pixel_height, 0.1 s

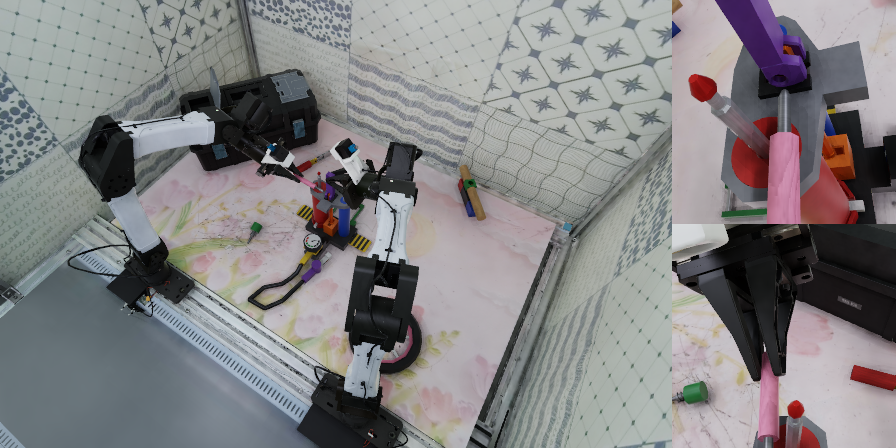R -8 716 593, -77 37 51, 55 1 83, 12. L -101 772 647, 79 52 -31, -53 33 -78, 11. Camera 964, 0 84 55, 100 0 0

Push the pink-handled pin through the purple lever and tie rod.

R332178251501500500488 L297176193500500500489
